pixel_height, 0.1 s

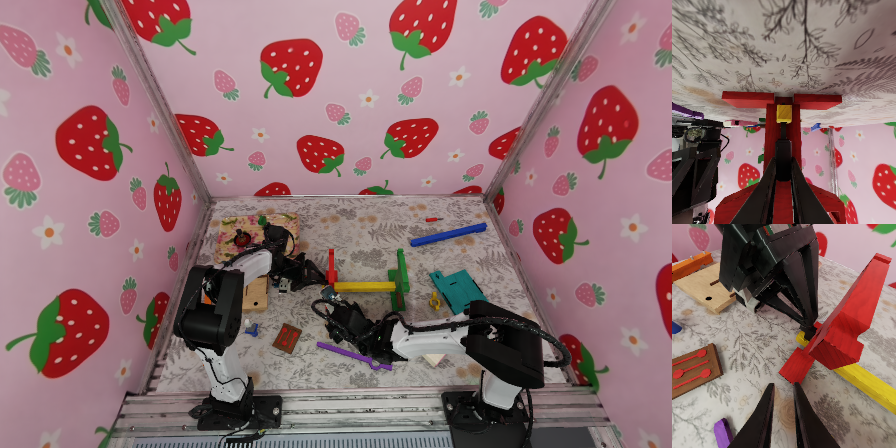R -11 814 344, -45 58 68, 78 -10 61, 22. L -47 808 440, 78 62 5, -8 1 100, 15. Camera 893, 0 78 63, 100 0 0

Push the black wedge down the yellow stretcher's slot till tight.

R332310079500500500499 L321277092503501497485
